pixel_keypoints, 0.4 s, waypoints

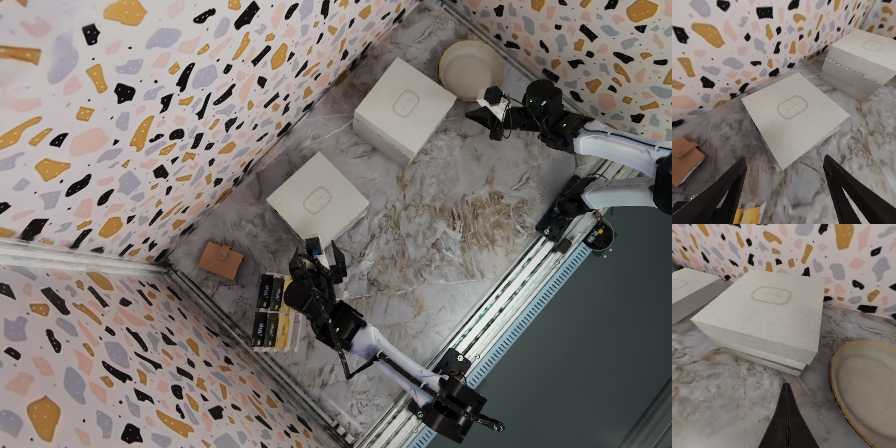R 354 -286 1093, -82 -21 54, 34 -93 16, 0. L -48 59 988, -14 -73 67, 99 -17 2, 79. Camera 1164, 0 -16 -99

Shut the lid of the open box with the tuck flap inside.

R681343500632343500634333500 L485598500499531500461540501
